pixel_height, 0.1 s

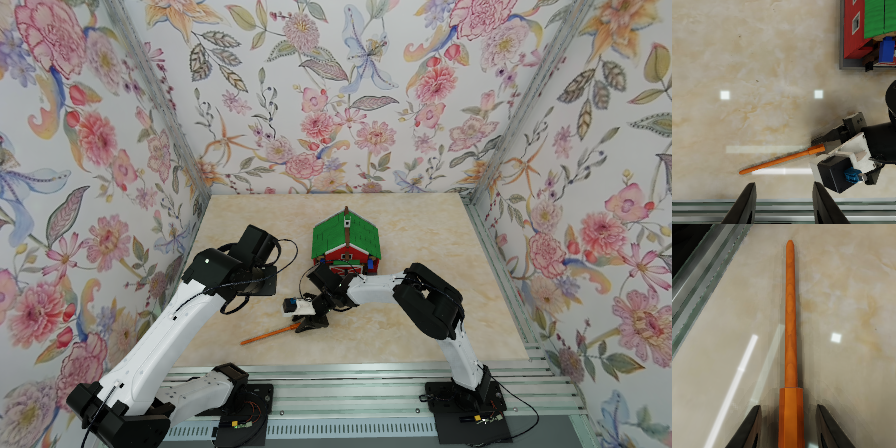R -109 854 324, -70 65 -29, -32 8 94, 35. L -182 641 349, 0 91 42, 100 0 1, 34. Camera 872, 1 76 65, 100 -1 0

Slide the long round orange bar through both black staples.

R297324017501501500501 L262283231500500500501
